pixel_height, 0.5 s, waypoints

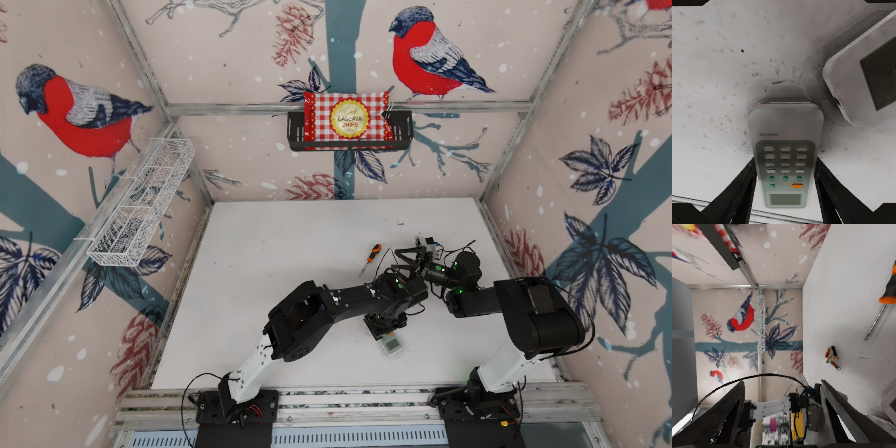R 173 708 454, -92 1 38, 0 100 -1, 75. L 137 855 309, 3 100 1, 88 -3 47, 56. Camera 875, 0 77 64, 100 0 0

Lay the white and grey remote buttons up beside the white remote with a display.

R397261168500500500501 L381330020499500503531
